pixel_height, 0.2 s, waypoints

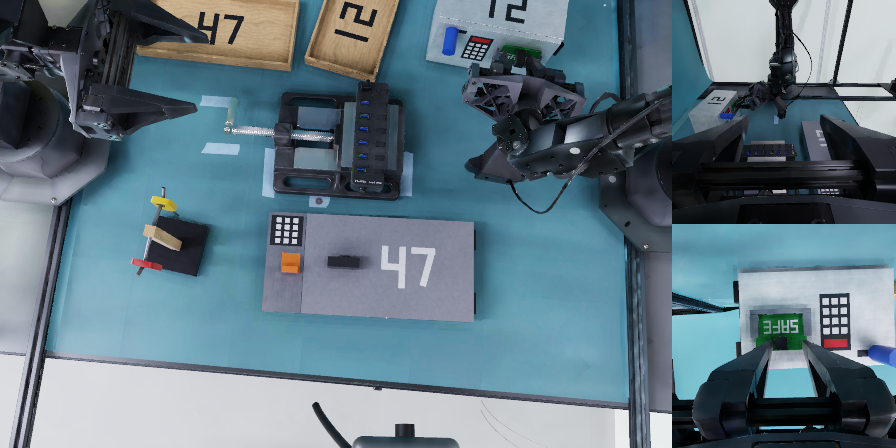R 265 695 377, 15 49 86, -98 -1 18, 30. L -143 493 257, 100 2 -9, -9 -2 -100, 70. Camera 790, 1 98 20, 100 -1 0

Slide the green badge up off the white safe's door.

R521062091500501498499 L190071297500500500500
